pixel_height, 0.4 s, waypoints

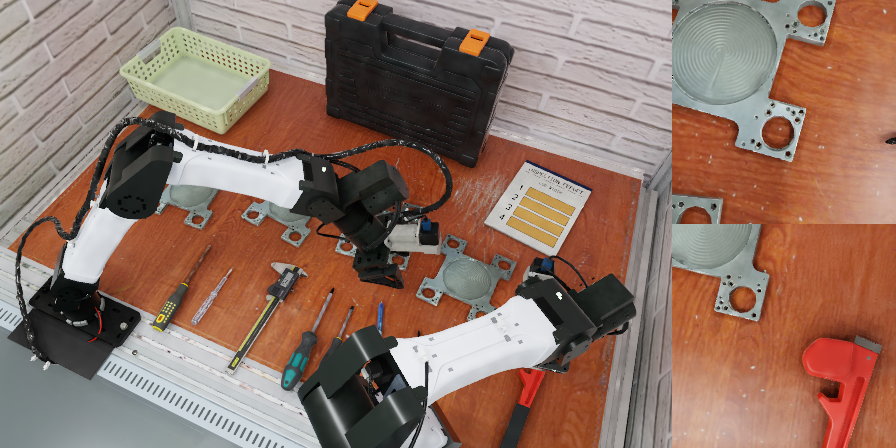R 273 760 351, 10 91 41, 97 0 -25, 55. L 112 807 509, 58 81 -12, -21 1 -98, 64. Camera 882, 0 80 60, 100 0 0

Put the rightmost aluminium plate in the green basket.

R518341121500500500501 L418272058501532505501
